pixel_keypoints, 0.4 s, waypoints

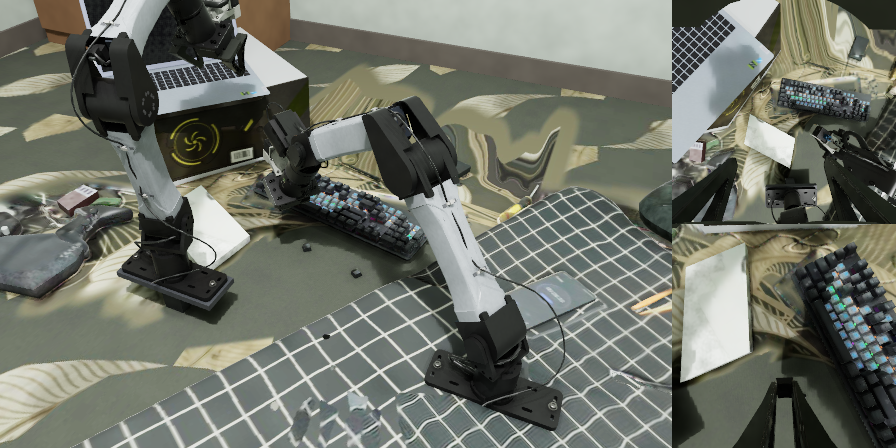R -112 -44 1212, -31 38 87, 86 -29 43, 17. L -224 -305 1108, 21 45 86, 91 24 -35, 92. Camera 822, 0 -78 -62

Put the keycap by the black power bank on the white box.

R387446488367476489377470486 L358194500
